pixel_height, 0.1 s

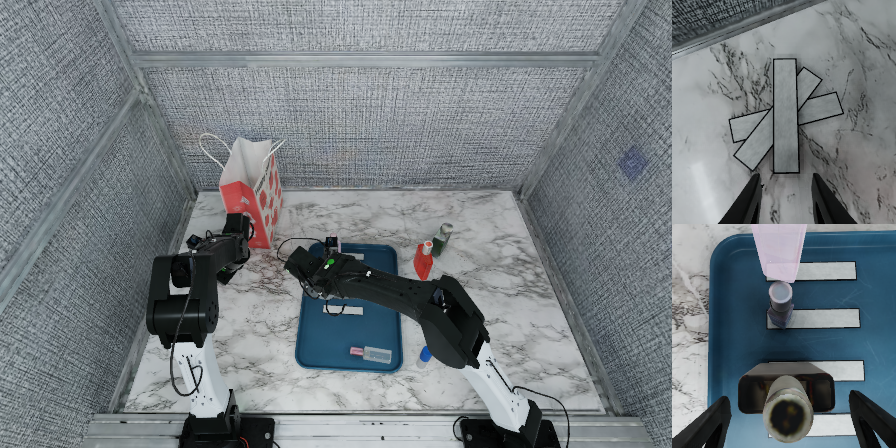R -20 826 465, 4 86 51, 100 -1 -7, 85. L -343 857 526, -53 81 24, 41 -1 91, 37. Camera 896, -1 78 63, 100 1 0

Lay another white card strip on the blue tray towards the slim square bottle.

R335280120505491503501 L219270039500500500499
